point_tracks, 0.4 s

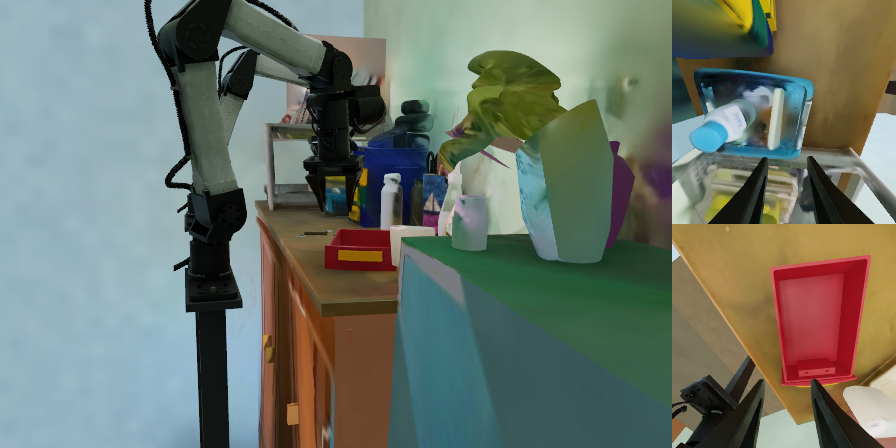R 0 -35 1008, 4 96 29, 98 2 -22, 47. L -21 -166 1573, 6 99 9, -97 8 -24, 40. Camera 249, 1 -98 -17
0: (333.4, 140.4, 0.973)
1: (318.9, 204.7, 1.015)
2: (353.9, 205.2, 1.001)
10: (326.0, 124.9, 1.563)
11: (318.5, 167.3, 1.566)
12: (338.6, 166.1, 1.581)

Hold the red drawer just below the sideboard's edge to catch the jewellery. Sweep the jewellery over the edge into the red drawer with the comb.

0: (333.9, 156.0, 0.985)
1: (317.9, 219.6, 1.020)
2: (352.4, 220.0, 1.013)
10: (331.8, 132.1, 1.570)
11: (322.5, 173.9, 1.582)
12: (342.8, 173.5, 1.585)
